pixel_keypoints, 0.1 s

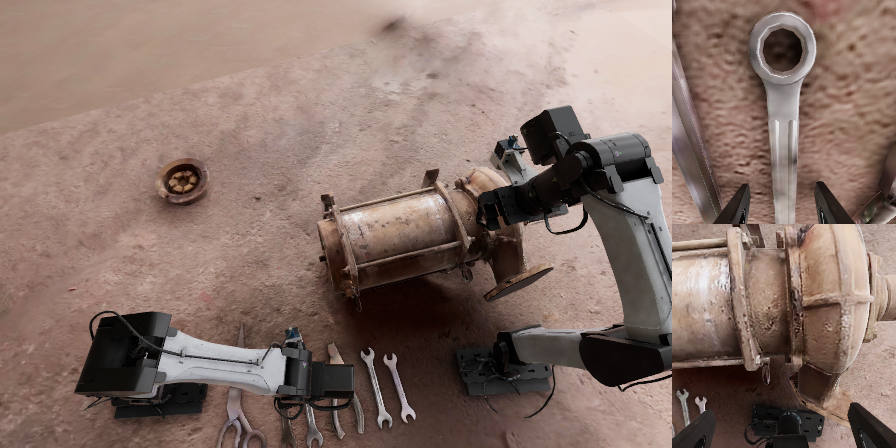R 318 -18 671, -6 25 97, 97 -20 11, 93. L -68 362 774, 0 51 86, 97 -19 12, 47. Camera 864, -1 -50 -86

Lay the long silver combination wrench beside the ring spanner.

R706454500638495500695477500 L463734455487737463447753459
